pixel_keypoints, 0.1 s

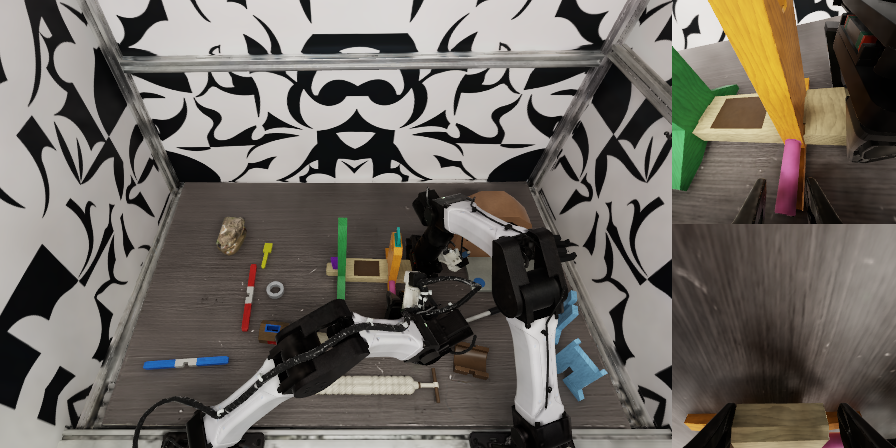R 201 125 998, -23 65 72, 3 75 -66, 71. L 146 177 937, -21 -43 88, 96 6 26, 27. Camera 882, 0 -63 -78

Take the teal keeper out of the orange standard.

R598518480575540481580581488 L582664478572618484557617488
